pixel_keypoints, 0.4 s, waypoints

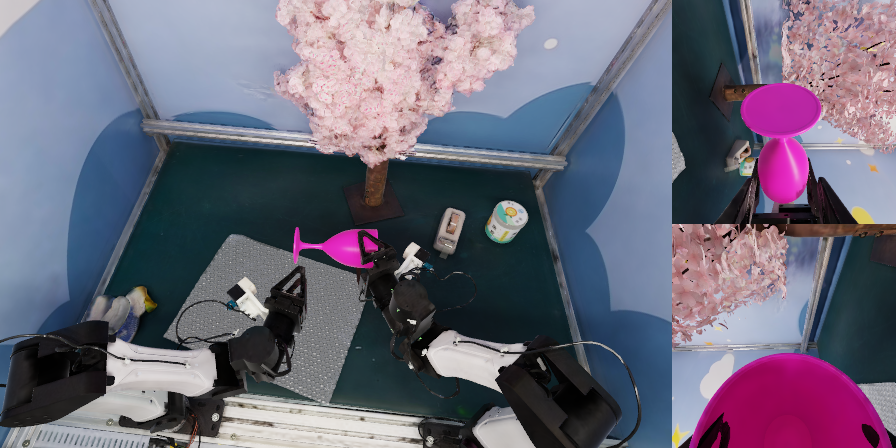R 54 47 812, -40 -75 52, -2 58 82, 79. L -70 106 763, 32 -78 54, 4 -56 -83, 45. Camera 896, 3 -56 -83

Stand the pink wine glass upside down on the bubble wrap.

R553606499528516504524548494 L444659508467563511468584504
